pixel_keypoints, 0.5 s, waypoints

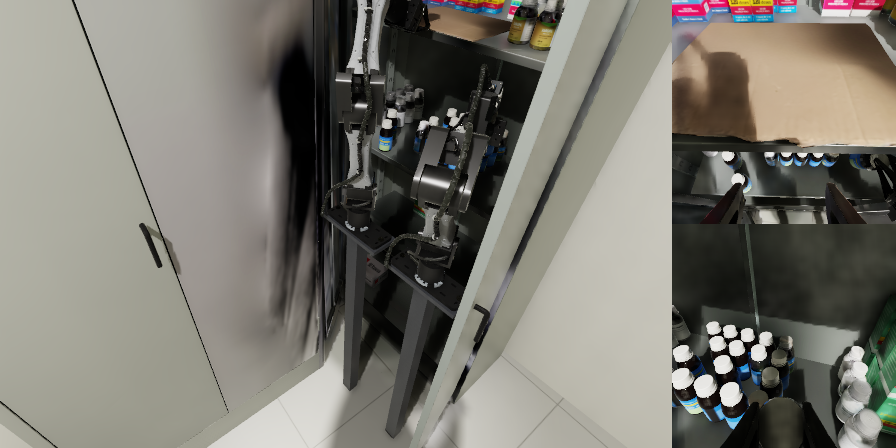R 407 -267 1013, 54 -39 75, 84 34 -42, 28. L 201 -495 951, 67 -1 75, 65 50 -57, 55. Camera 696, 0 -75 -66

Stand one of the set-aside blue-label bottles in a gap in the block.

R641333541644312530651314544 L553172500593207498568198502
